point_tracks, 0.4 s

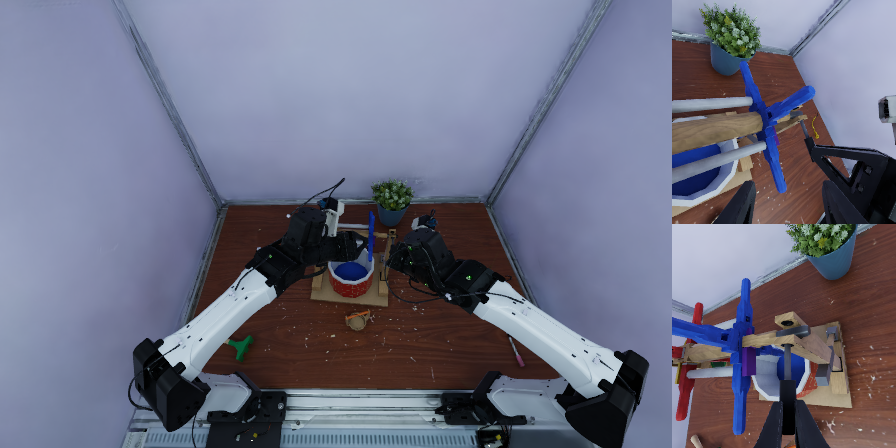R 154 73 737, -26 -17 95, 87 39 30, 11. L 51 44 708, 72 -12 68, 68 -7 -73, 50. Camera 895, -3 -64 -77
0: (420.1, 267.0, 0.623)
1: (390.3, 250.1, 0.732)
2: (400.1, 254.4, 0.741)
10: (319.6, 250.5, 0.626)
11: (366.9, 241.3, 0.682)
12: (346.4, 242.1, 0.733)

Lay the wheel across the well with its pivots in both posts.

0: (419.6, 261.8, 0.630)
1: (391.6, 246.8, 0.741)
2: (397.8, 249.6, 0.747)
10: (319.6, 250.6, 0.626)
11: (366.9, 241.3, 0.682)
12: (346.5, 242.1, 0.733)
